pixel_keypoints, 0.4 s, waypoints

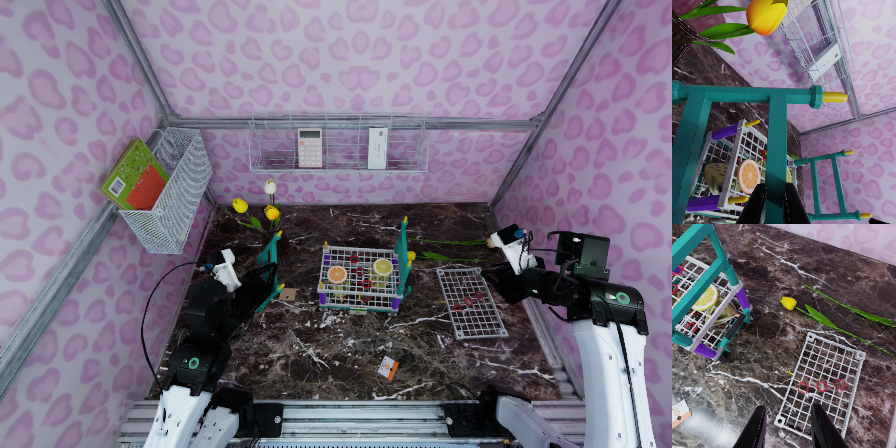R 354 108 659, -29 -5 96, 91 -33 26, 28. L -149 104 672, 41 -54 74, 52 -52 -67, 12. Camera 886, -1 -63 -77

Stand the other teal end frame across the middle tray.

R706590500646578499664564501 L420582524457522493457529486
